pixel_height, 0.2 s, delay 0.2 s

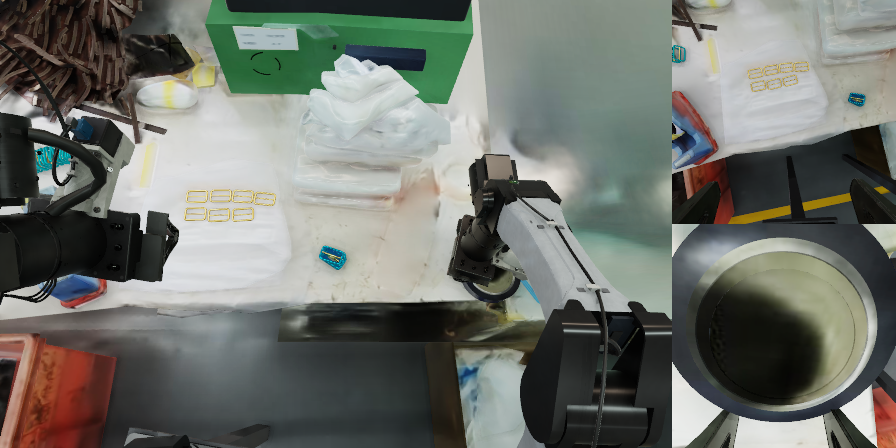R 233 722 229, 0 100 -3, -30 -2 -95, 61. L -231 433 176, 9 88 47, 99 -1 -17, 92. Camera 743, 0 92 39, 100 0 0

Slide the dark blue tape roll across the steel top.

R469267021500501501499 L133231309
